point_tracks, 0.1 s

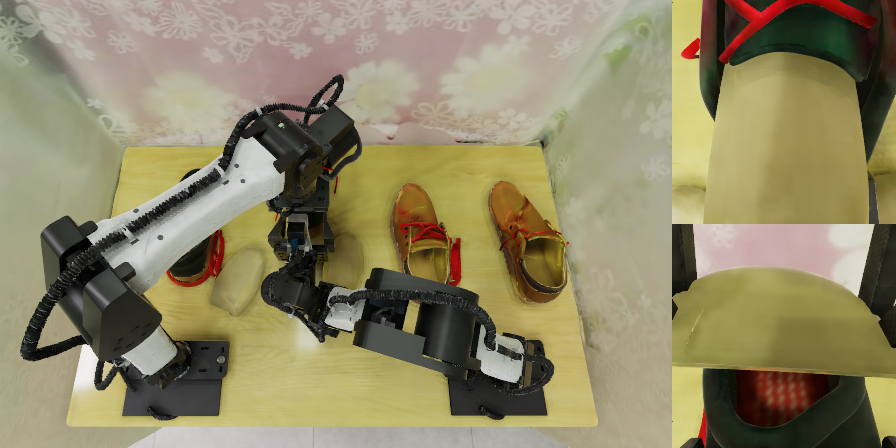R -64 -17 691, 3 -93 37, 100 2 -3, 79. L -69 -46 638, -9 15 99, 100 0 9, 54. Camera 720, 0 -30 -95
0: (300.9, 273.1, 0.646)
1: (280.5, 215.2, 0.692)
2: (328.9, 215.9, 0.690)
10: (297.6, 182.6, 0.520)
11: (318.8, 199.6, 0.641)
12: (279.5, 199.4, 0.635)

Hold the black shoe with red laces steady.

0: (300.8, 273.1, 0.647)
1: (286.0, 215.3, 0.692)
2: (323.2, 215.9, 0.690)
10: (297.6, 185.2, 0.525)
11: (309.3, 193.3, 0.646)
12: (290.8, 194.0, 0.644)
